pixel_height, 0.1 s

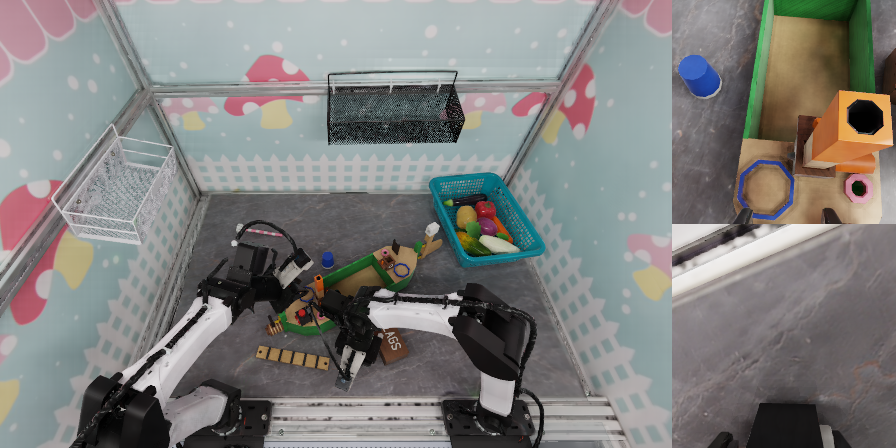R 45 854 242, -8 97 -21, -92 0 38, 43. L -93 729 383, 59 70 39, 56 -1 -83, 30. Camera 886, 0 78 63, 100 0 0

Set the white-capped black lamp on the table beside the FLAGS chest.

R355365026495498499457 L300287157500500500499
